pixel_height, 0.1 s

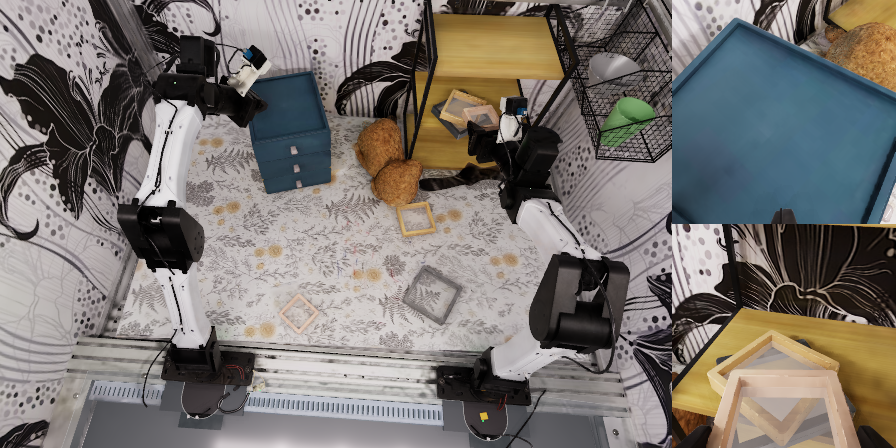R 344 666 595, -17 19 97, 98 0 18, 69. L -165 642 625, 53 67 51, 70 -1 -72, 0. Camera 922, 0 89 46, 100 0 0

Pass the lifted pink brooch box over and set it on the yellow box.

R476106255514499503459
